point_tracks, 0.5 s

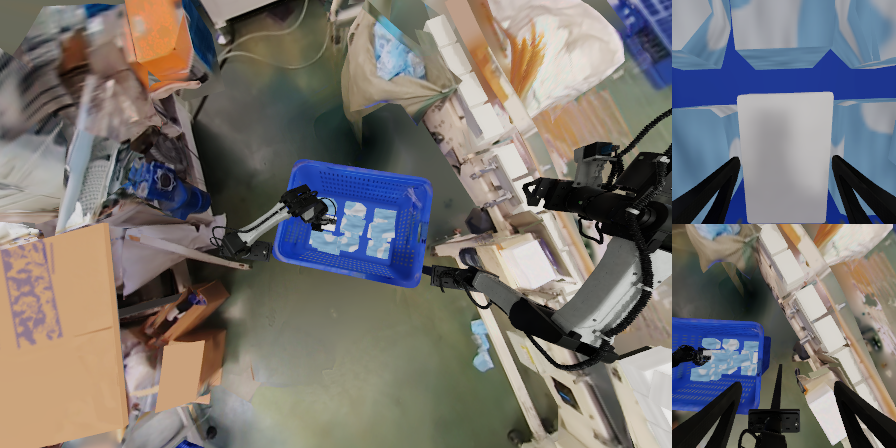R 534 -88 550, 13 -38 91, 99 12 -9, 94. L -74 -16 1312, 36 17 92, -20 97 -10, 93. Camera 1753, -7 -12 -99
0: (592.5, 203.1, 0.440)
1: (523.5, 186.6, 0.555)
2: (572.1, 191.4, 0.544)
10: (314.9, 217.4, 1.202)
11: (321.8, 230.5, 1.306)
12: (325.7, 212.3, 1.318)

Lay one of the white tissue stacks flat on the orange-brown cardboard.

0: (592.6, 203.1, 0.440)
1: (523.5, 186.6, 0.555)
2: (572.2, 191.4, 0.544)
10: (315.2, 217.8, 1.224)
11: (322.7, 227.3, 1.331)
12: (325.1, 215.6, 1.338)
